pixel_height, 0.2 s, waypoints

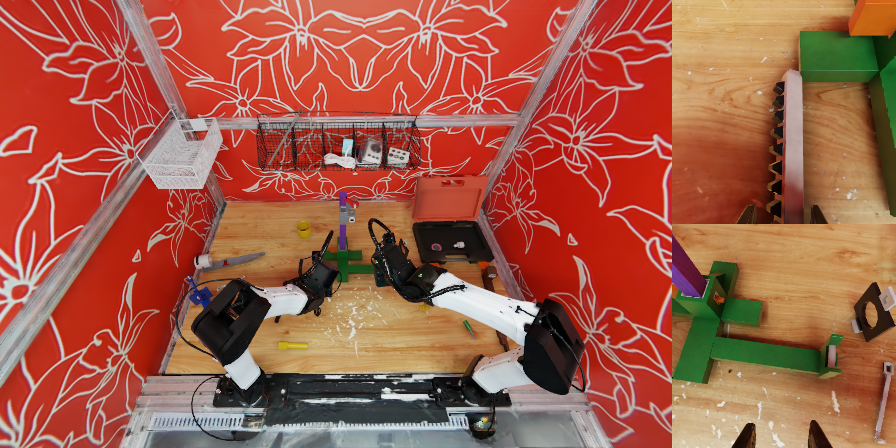R 145 735 451, -10 72 69, 99 0 14, 28. L -73 853 471, -2 73 68, 100 2 0, 31. Camera 881, -1 76 65, 100 1 0

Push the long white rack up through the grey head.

R385267146500500500501 L319277027501502498501
